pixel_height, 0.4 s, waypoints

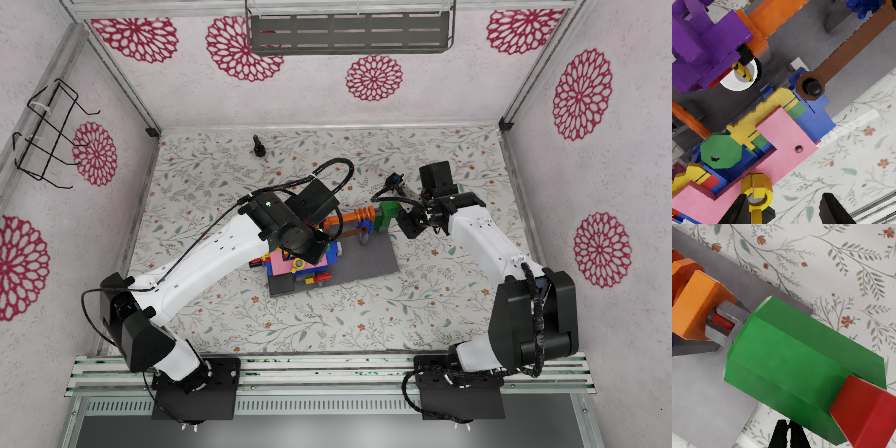R 155 787 397, -32 88 36, 74 0 67, 0. L -66 719 291, 15 97 20, 88 -4 -48, 41. Camera 905, -1 90 44, 100 2 0

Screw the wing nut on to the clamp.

R402218119500500500500 L307246198498454495519
